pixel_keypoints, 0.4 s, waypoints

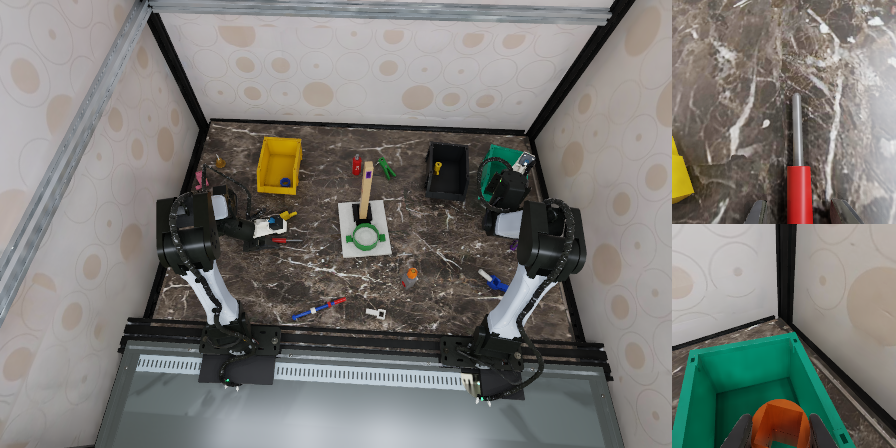R 518 -147 1055, 53 -60 60, 84 48 -26, 31. L -176 46 1065, 69 28 67, 2 92 -40, 37. Camera 978, 0 -47 -89

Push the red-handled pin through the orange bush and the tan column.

R667459500674422496681427504 L405507500440534501441511498
